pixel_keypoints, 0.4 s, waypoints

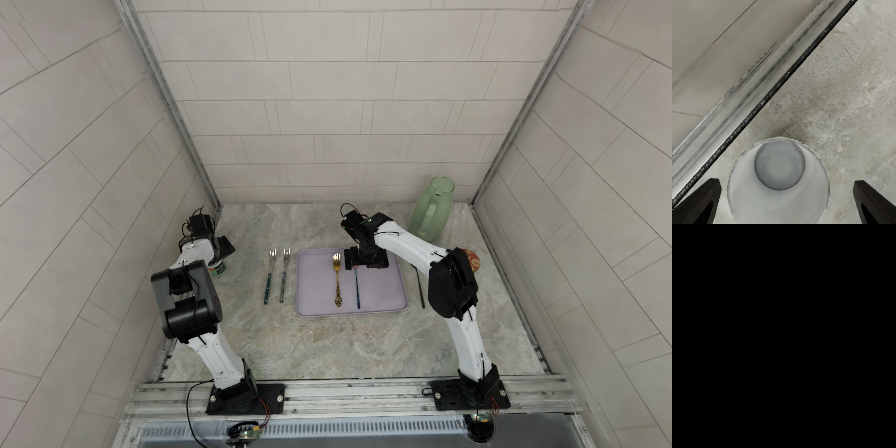R 96 147 941, -1 56 83, -100 5 -4, 91. L -431 114 960, -33 24 91, 76 -51 41, 92. Camera 891, 1 -65 -76

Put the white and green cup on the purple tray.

R578544445581546477546552463 L376548534395543532363571528
